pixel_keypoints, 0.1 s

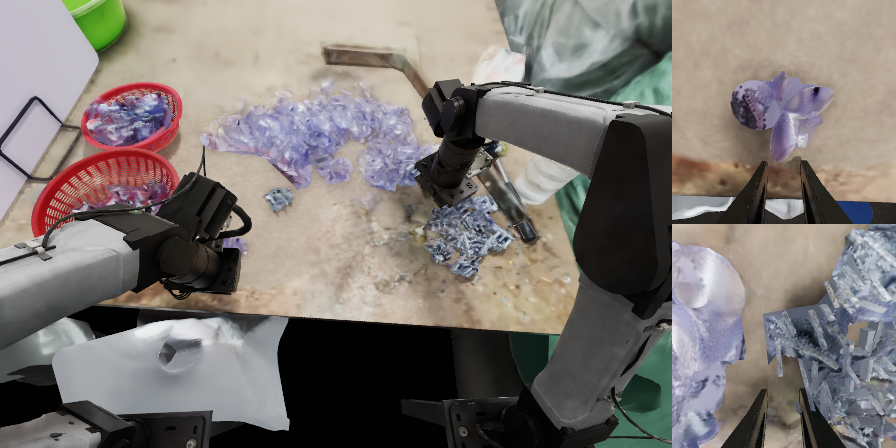R 196 -47 641, 3 44 90, 51 76 -39, 30. L -198 91 552, -3 30 95, 100 4 2, 32. Camera 558, 3 -46 -89

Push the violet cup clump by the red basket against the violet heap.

R613409504590452501603475505 L359560500
